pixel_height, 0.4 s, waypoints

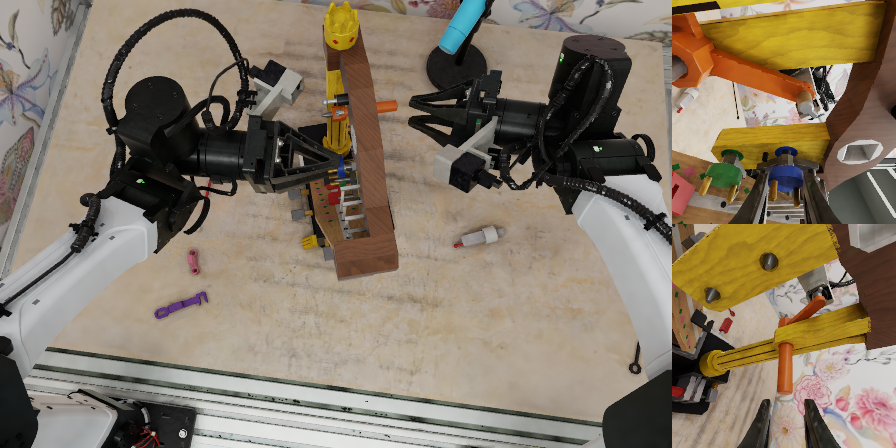R 100 518 278, -94 22 26, -7 -89 46, 23. L -11 497 201, 100 3 -9, 3 -99 -10, 25. Camera 764, -1 97 25, 100 1 0

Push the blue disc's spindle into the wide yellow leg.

R419112247500500500499 L335163266499500500475
